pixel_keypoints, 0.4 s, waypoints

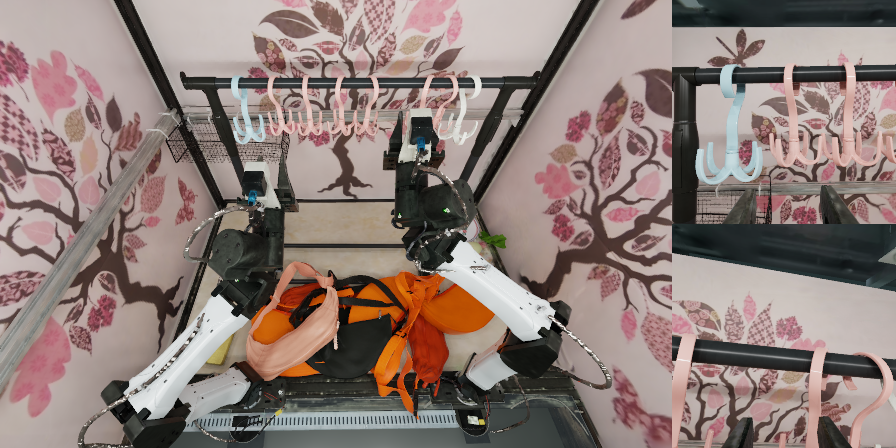R 140 -193 500, 5 -99 15, 99 2 -15, 35. L -122 -114 514, 0 -98 18, 100 0 1, 39. Camera 906, 0 -63 -78

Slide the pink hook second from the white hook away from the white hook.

R579432505571341507599340496 L433503500453410500419410500
